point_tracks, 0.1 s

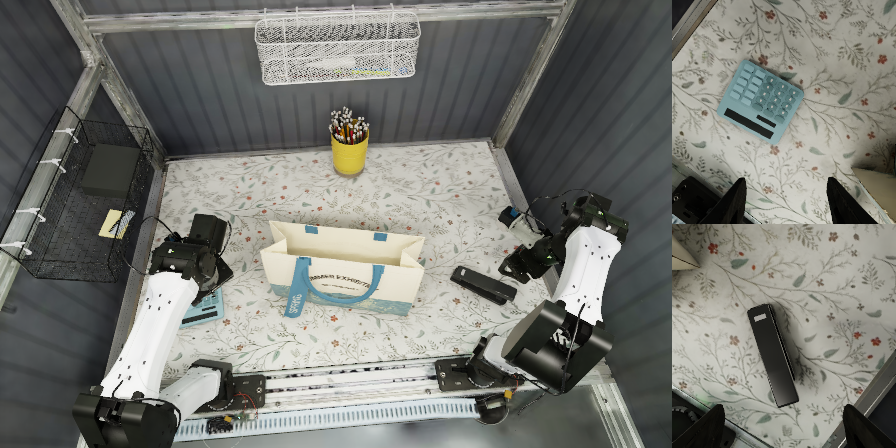R 414 84 855, -23 26 94, 77 -54 34, 79. L -292 134 835, -25 28 92, 72 -58 38, 56. Camera 946, -1 -53 -85
0: (555.1, 249.9, 0.742)
1: (501.2, 272.4, 0.838)
2: (527.2, 248.2, 0.871)
10: (202.7, 274.9, 0.724)
11: (221.1, 272.7, 0.849)
12: (192.4, 294.2, 0.820)

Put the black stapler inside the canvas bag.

0: (549.3, 250.0, 0.753)
1: (497.9, 273.8, 0.848)
2: (522.7, 249.1, 0.882)
10: (201.2, 280.6, 0.729)
11: (220.5, 276.5, 0.855)
12: (191.3, 297.2, 0.828)
